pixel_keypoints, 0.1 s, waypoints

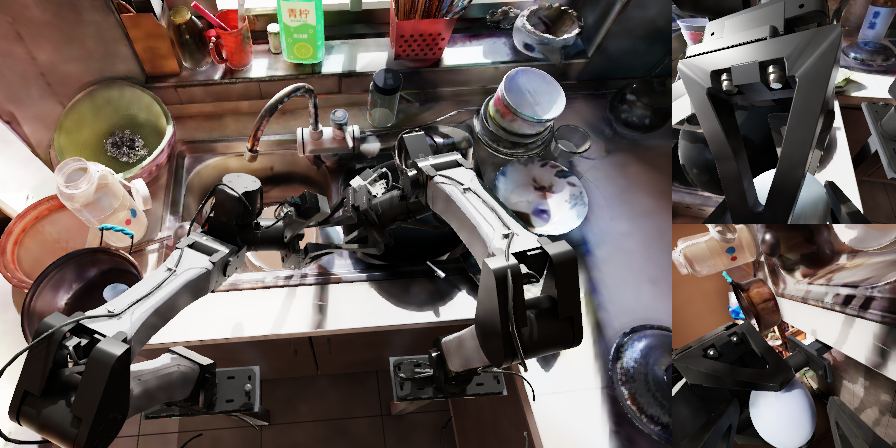R -1 16 761, -87 36 35, 50 59 63, 68. L -8 19 764, 92 1 39, 19 86 -47, 56. Camera 859, 0 -46 -89

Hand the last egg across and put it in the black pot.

R563475499488491501512532497 L427515499497541501491491497
